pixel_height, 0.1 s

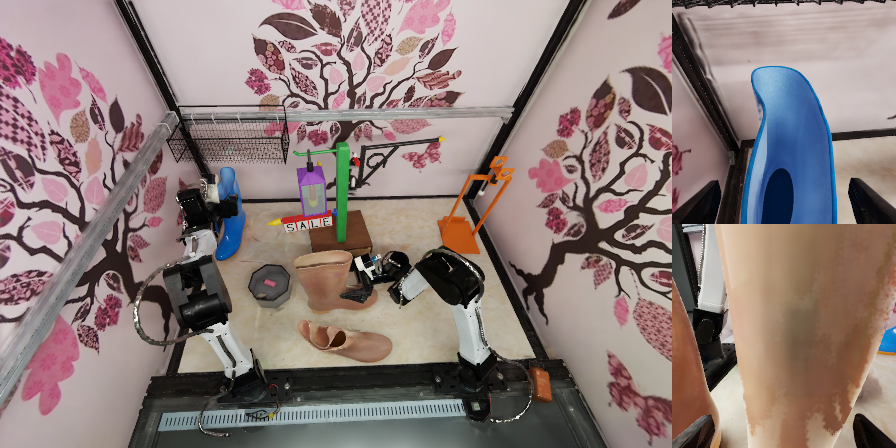R 15 765 395, -97 -5 -22, -22 2 98, 88. L -391 661 669, 0 30 95, 100 6 -2, 87. Camera 911, 0 77 64, 100 0 0

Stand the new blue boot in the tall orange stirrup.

R340282146500500500501 L223194253502499503501
